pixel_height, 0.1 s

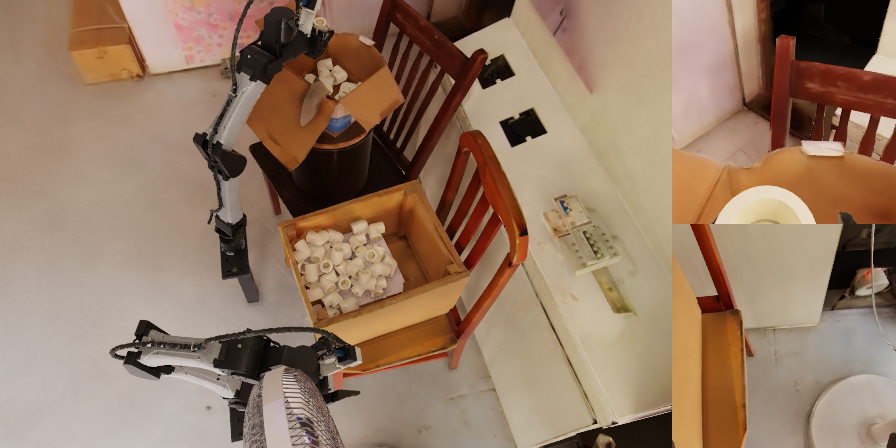R 32 1040 256, 84 53 11, 13 0 -99, 93. L -33 834 1084, 59 22 77, 79 0 -61, 48. Camera 1348, 0 86 51, 100 0 0

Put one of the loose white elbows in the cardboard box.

R351370308 L332022504505498497495
